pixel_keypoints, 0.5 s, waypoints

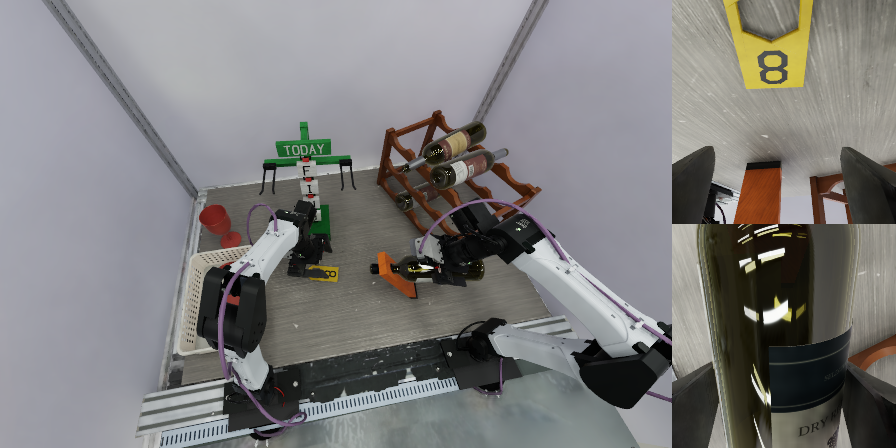R 274 119 693, -43 41 80, -1 -89 45, 74. L -35 124 800, 21 52 83, 12 -85 51, 81. Camera 824, -1 -54 -84

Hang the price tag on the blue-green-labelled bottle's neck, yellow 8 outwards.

R639544500603589503597543498 L477539527489546520485586524
